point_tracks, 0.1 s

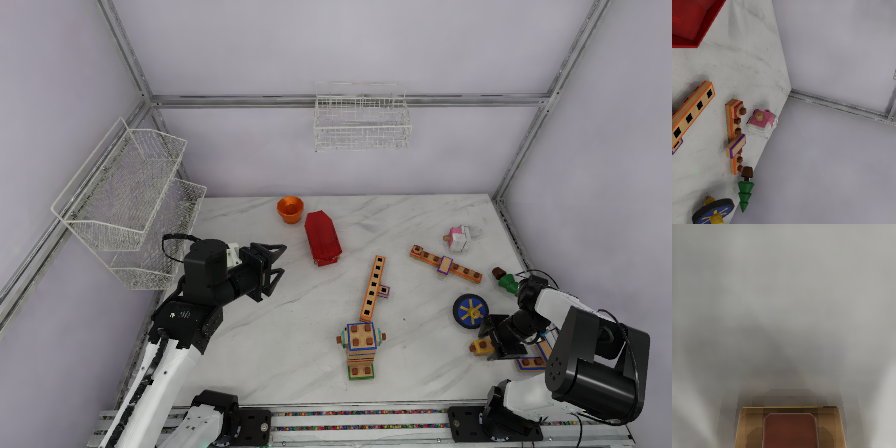R 397 324 855, -26 64 72, 11 76 -64, 55. L -121 78 708, 57 -27 77, 15 -89 -43, 55. Camera 878, 0 -65 -76
0: (516.8, 328.2, 0.768)
1: (481.0, 333.1, 0.879)
2: (492.7, 361.8, 0.831)
10: (235.6, 282.6, 0.615)
11: (281.7, 245.1, 0.692)
12: (279.0, 274.2, 0.724)

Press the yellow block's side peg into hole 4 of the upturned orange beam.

0: (516.6, 328.0, 0.769)
1: (480.7, 333.1, 0.879)
2: (492.5, 361.7, 0.831)
10: (235.5, 282.6, 0.615)
11: (281.8, 245.2, 0.692)
12: (279.0, 274.3, 0.724)
